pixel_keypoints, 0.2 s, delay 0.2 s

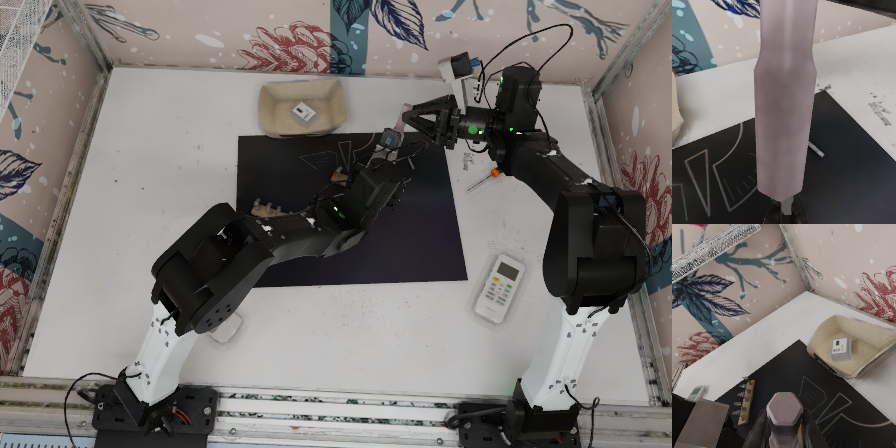R 131 -195 863, -96 -19 23, 29 -56 78, 19. L 98 -113 933, 35 -56 75, 91 38 -14, 5. Camera 891, 2 -42 -91

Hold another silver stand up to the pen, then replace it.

R641352500572342506574333494 L532458500555412499546406498
